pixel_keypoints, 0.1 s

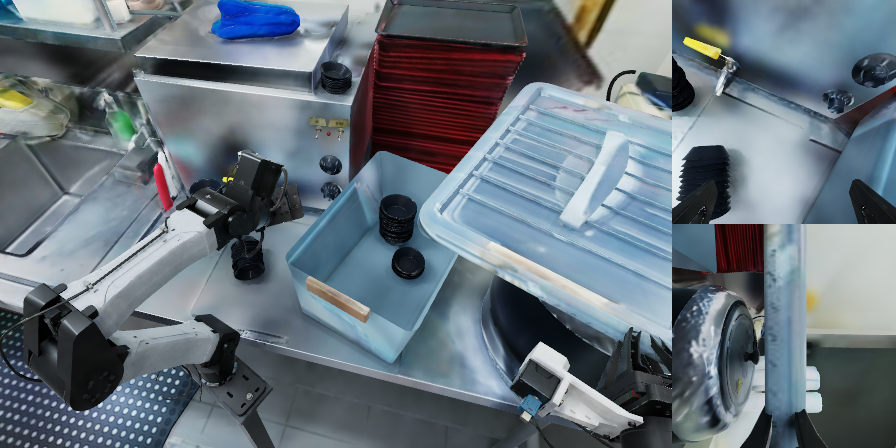R 297 111 383, 29 -71 65, 0 -67 -74, 15. L -130 -37 807, 9 -13 99, 96 -24 -12, 94. Camera 784, 0 -67 -74

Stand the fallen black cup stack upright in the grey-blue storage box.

R831863500792674486803660516 L407502522452487522399507519
